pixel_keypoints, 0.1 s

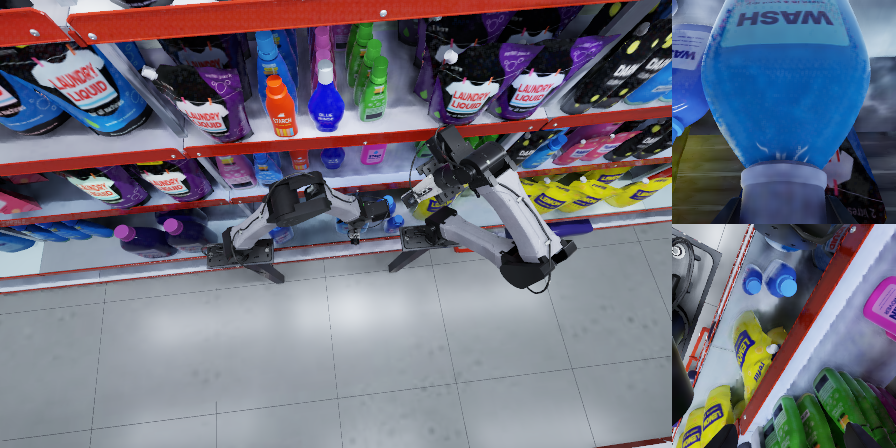R 255 -110 833, -9 2 100, -55 -83 -3, 65. L 67 -58 1113, 1 -22 97, -100 1 1, 48. Camera 1288, 0 -29 -96

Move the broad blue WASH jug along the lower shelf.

R613428500600457500585422501 L520486501515475500521475501
